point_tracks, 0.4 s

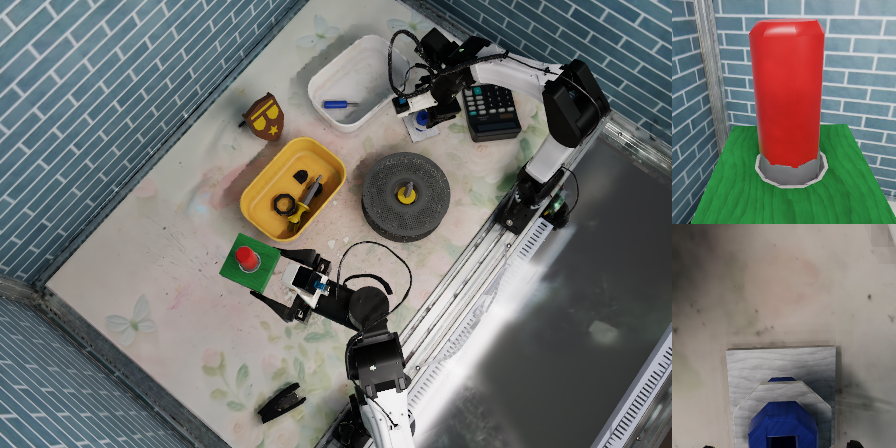R 209 -258 1472, -26 34 90, -34 -91 24, 56. L -107 76 998, -91 -39 11, 41 -88 22, 72. Camera 1417, 0 -27 -96
0: (447.3, 85.9, 1.363)
1: (431.7, 127.7, 1.462)
2: (419.6, 99.6, 1.481)
10: (337.6, 302.8, 0.984)
11: (280.9, 246.0, 1.008)
12: (255.7, 298.3, 0.987)

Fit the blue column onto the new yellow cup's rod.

0: (444.2, 88.3, 1.375)
1: (430.0, 129.6, 1.474)
2: (417.9, 101.7, 1.493)
10: (337.5, 302.8, 0.984)
11: (275.4, 257.4, 1.003)
12: (261.4, 286.4, 0.992)
